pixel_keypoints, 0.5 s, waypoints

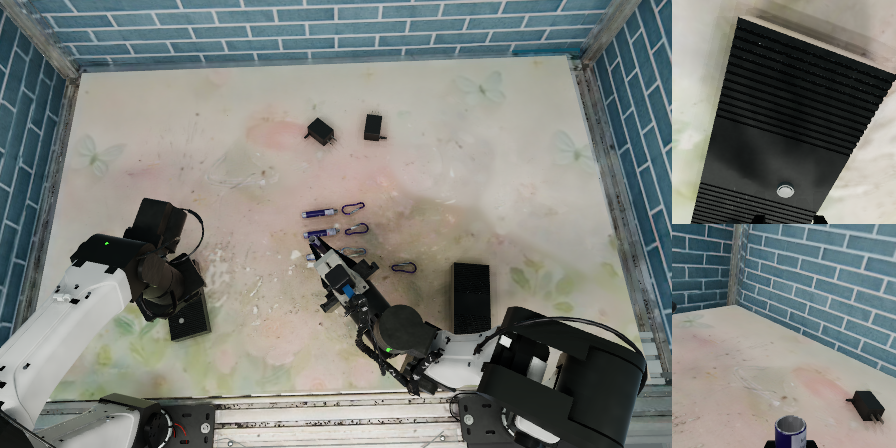R -26 35 695, -62 -75 24, 77 -64 0, 12. L -261 126 780, 2 33 94, 81 -56 18, 21. Camera 828, -2 -34 -94

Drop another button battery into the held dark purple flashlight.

R532626500478540500488528500 L329590525366601521343624520
